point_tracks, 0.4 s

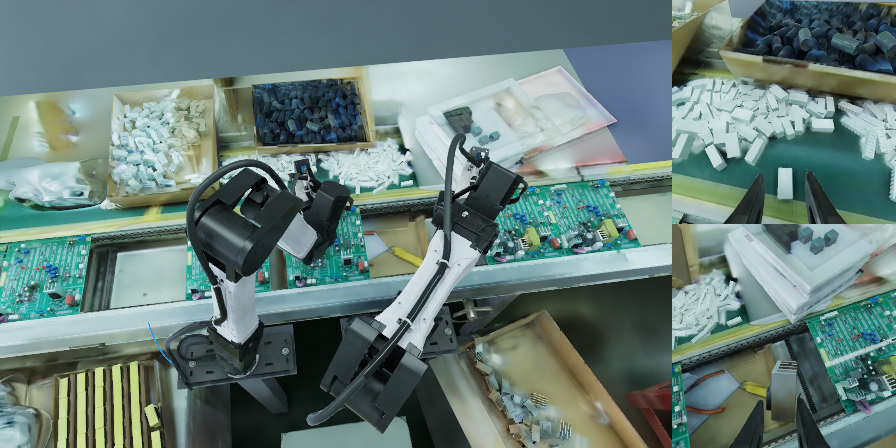R 235 -38 831, 15 -24 96, 97 19 -11, 21. L -79 -77 982, -27 -55 79, 96 -25 16, 27. Camera 1106, 1 -49 -87
0: (466.5, 218.2, 0.716)
1: (447.3, 202.2, 0.833)
2: (468.7, 206.3, 0.829)
10: (313.6, 218.2, 0.887)
11: (311.5, 187.7, 0.986)
12: (291.4, 192.6, 0.978)

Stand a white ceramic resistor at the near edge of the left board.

0: (466.6, 217.8, 0.714)
1: (450.1, 202.3, 0.830)
2: (466.2, 205.3, 0.827)
10: (312.5, 222.5, 0.896)
11: (310.7, 192.4, 0.996)
12: (290.4, 197.4, 0.989)
